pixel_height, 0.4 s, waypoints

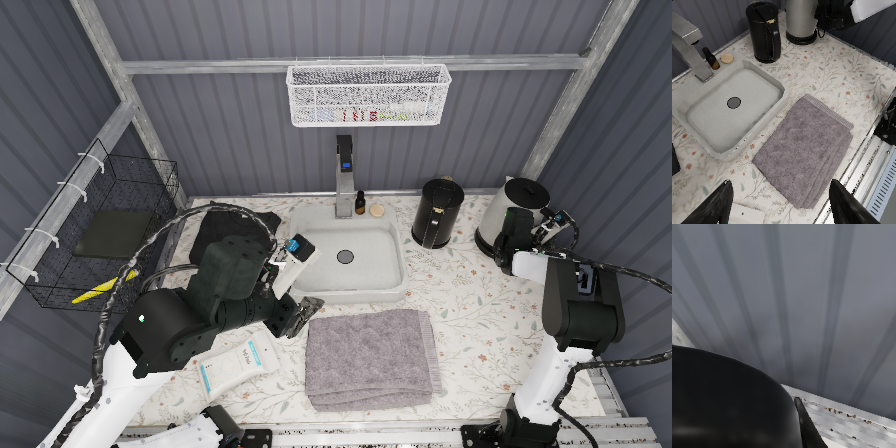R 568 757 584, 87 28 40, 39 10 -91, 15. L -56 533 300, 59 63 52, 66 -1 -75, 69. Camera 888, -1 77 64, 100 1 0

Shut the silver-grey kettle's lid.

R550242123495502499485 L305292354500500501501
